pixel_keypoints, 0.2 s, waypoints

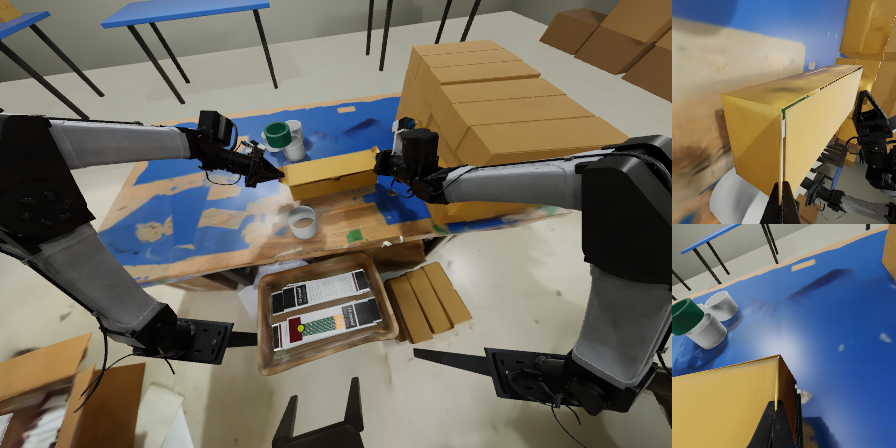R 135 -212 590, -33 -55 77, 92 -2 38, 2. L -170 -149 573, 82 13 56, 53 -56 -64, 2. Camera 528, -4 -52 -85

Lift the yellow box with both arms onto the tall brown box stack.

R566417499542398501545399495 L401408501446423504445428494
